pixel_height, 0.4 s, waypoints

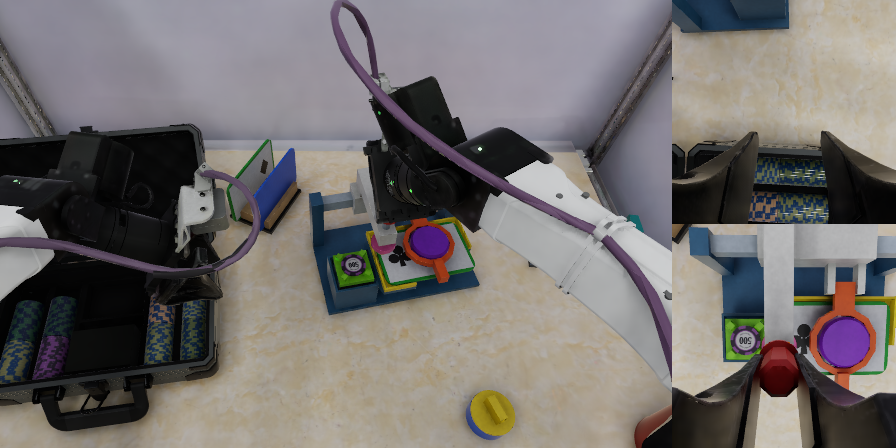R 83 498 415, -14 73 67, 98 0 21, 22. L -152 537 324, 76 62 17, 21 1 -98, 46. Camera 719, 1 79 61, 100 -2 0

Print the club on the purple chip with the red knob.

R355207224501501502478 L214274182500500500499
